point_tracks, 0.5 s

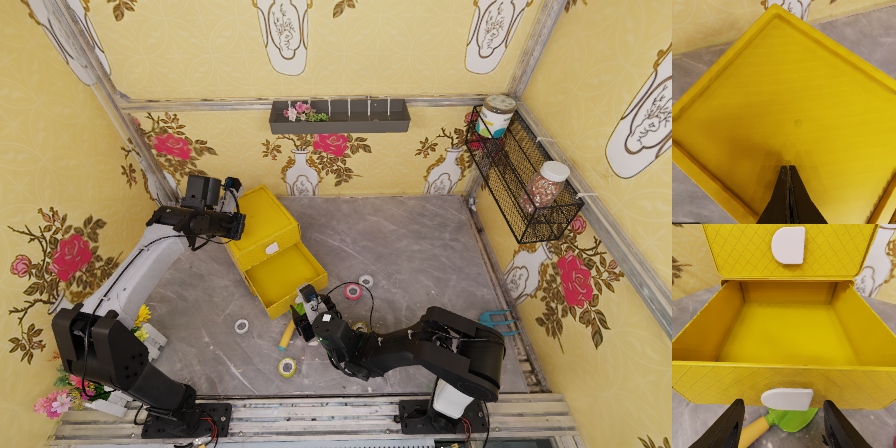R -86 208 834, -56 -39 73, 81 -46 38, 58. L -260 1 849, 19 3 98, 96 21 -19, 0. Camera 885, -2 -65 -76
0: (328.1, 331.4, 0.746)
1: (290.8, 310.8, 0.819)
2: (315.8, 294.5, 0.848)
10: (214.1, 223.2, 0.731)
11: (242.9, 225.3, 0.847)
12: (236.3, 223.7, 0.851)

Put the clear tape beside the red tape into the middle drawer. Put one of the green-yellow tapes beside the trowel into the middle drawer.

0: (332.6, 335.2, 0.731)
1: (294.6, 313.6, 0.805)
2: (319.8, 297.3, 0.833)
10: (207.2, 224.7, 0.678)
11: (237.3, 231.1, 0.794)
12: (230.2, 229.3, 0.798)
